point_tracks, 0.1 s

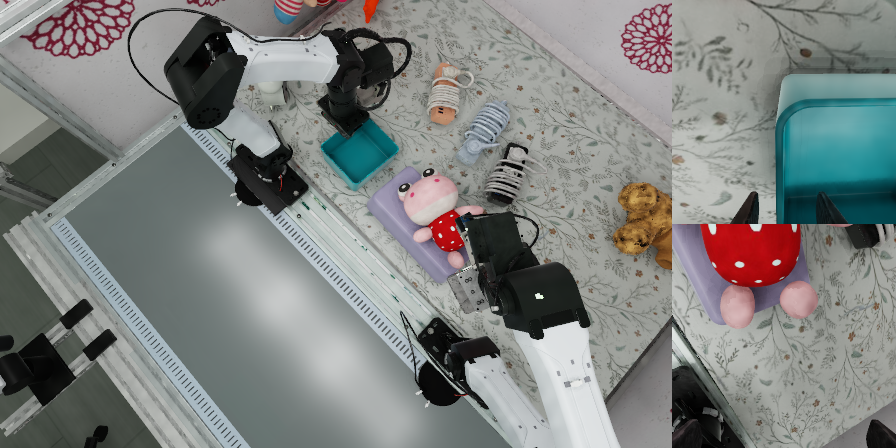R 274 90 670, 28 2 96, 86 -46 -24, 91. L 19 -220 887, 5 29 96, 65 72 -25, 34. Camera 863, 0 -25 -97
0: (500.1, 283.4, 0.554)
1: (461.5, 287.9, 0.683)
2: (521.3, 261.1, 0.656)
10: (342.7, 99.2, 0.772)
11: (351.9, 137.7, 0.880)
12: (336.8, 122.4, 0.893)

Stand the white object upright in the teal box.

0: (500.2, 283.3, 0.554)
1: (461.2, 288.0, 0.683)
2: (521.8, 260.8, 0.656)
10: (339.7, 80.6, 0.730)
11: (354.9, 128.9, 0.835)
12: (325.2, 102.5, 0.855)
